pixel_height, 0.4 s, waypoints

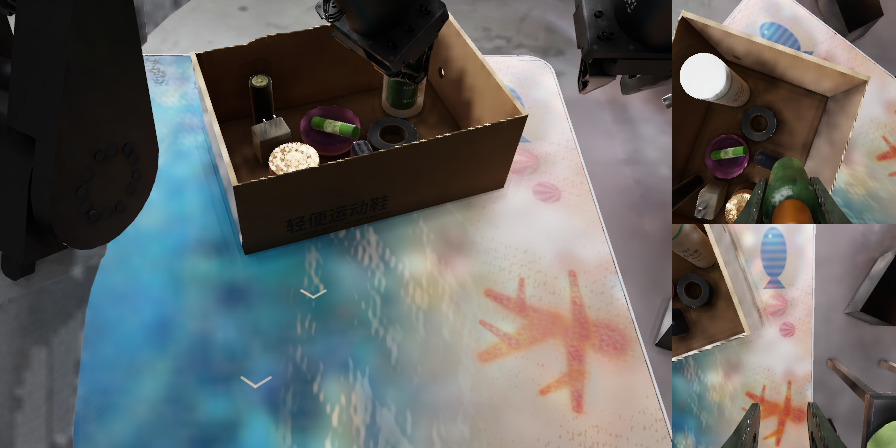R 233 360 449, 1 94 33, 100 0 -1, 35. L 67 388 507, 36 88 29, 63 0 -78, 31. Camera 554, 0 78 63, 100 0 0

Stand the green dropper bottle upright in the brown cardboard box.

R627076206504499500501 L450064136502519497485
